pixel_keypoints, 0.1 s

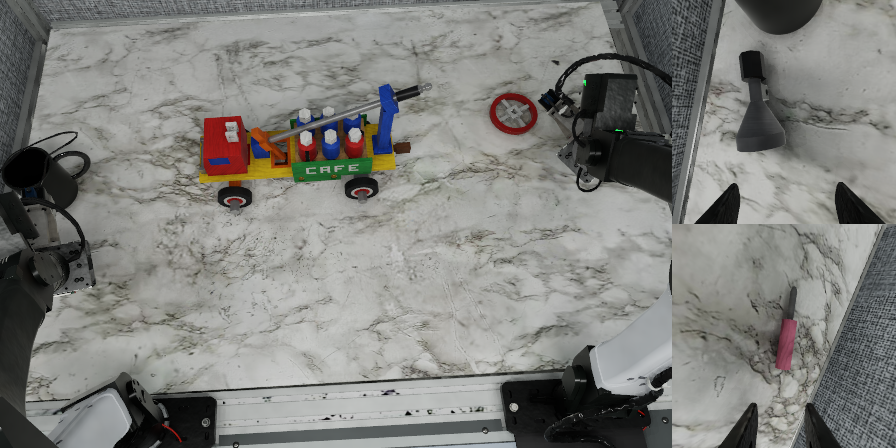R 438 -133 849, 47 -18 86, 59 -66 -46, 31. L -417 65 766, -34 2 94, 93 -17 34, 61. Camera 790, -1 -38 -93

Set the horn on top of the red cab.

R759380499747390500776353497 L202573504239551501182572496
